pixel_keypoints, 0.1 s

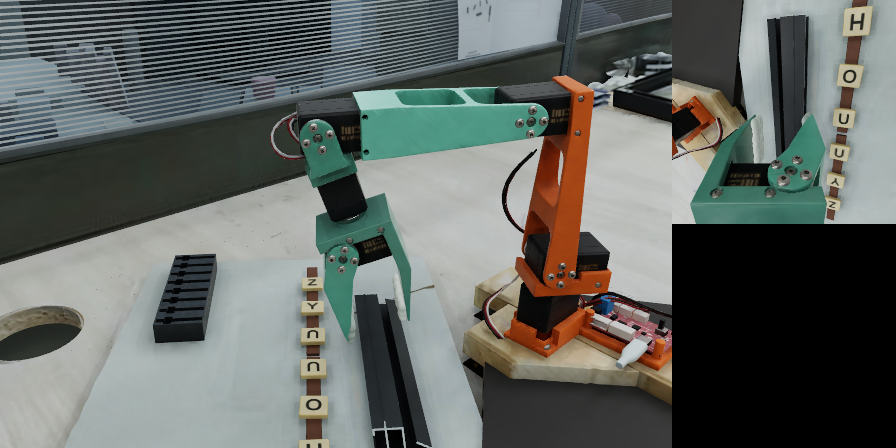R 25 56 420, 34 83 44, -94 31 14, 27. Camera 298, -1 -91 -42

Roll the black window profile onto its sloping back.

R462410494561620496503651495
